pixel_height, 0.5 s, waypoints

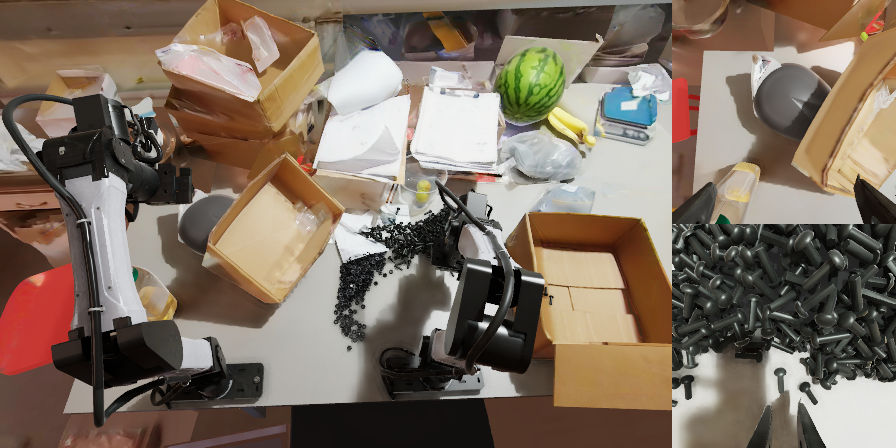R 250 823 428, 3 97 25, 98 2 -18, 15. L -328 553 439, -4 88 48, 100 1 6, 92. Camera 865, -2 83 55, 100 2 0

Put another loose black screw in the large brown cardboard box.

R445264041500500499499 L165193312
